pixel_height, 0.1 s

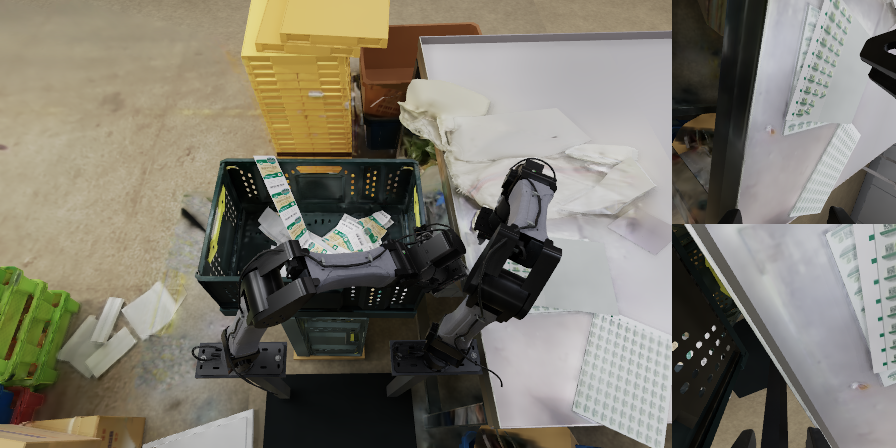R 370 856 417, 1 100 -1, 90 -1 -43, 28. L 275 843 328, 69 71 17, 68 -71 21, 46. Camera 1008, -1 88 48, 100 1 0

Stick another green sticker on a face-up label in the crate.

R499246147504505499499 L473276159505509493499
